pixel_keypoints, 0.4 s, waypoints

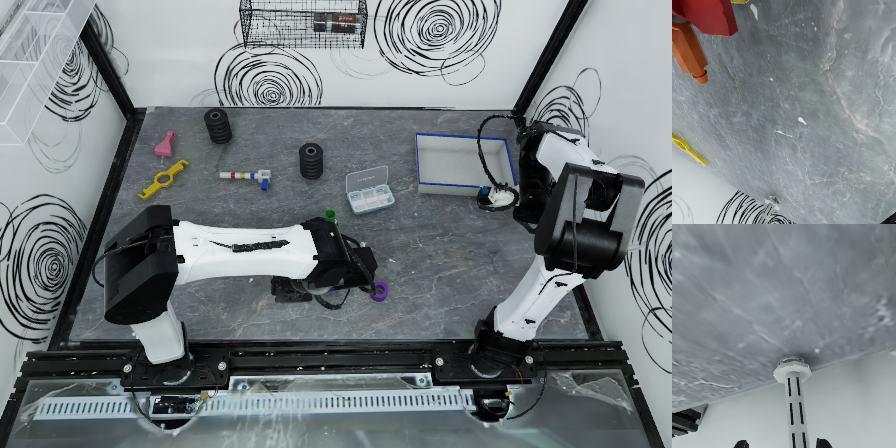R 440 0 904, 34 61 71, 44 -78 45, 32. L -110 94 796, -43 7 90, 2 100 -7, 26. Camera 860, 3 -53 -85

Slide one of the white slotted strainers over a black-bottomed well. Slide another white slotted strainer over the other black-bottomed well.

R704447515708519498714490503 L457570496439590498436551497
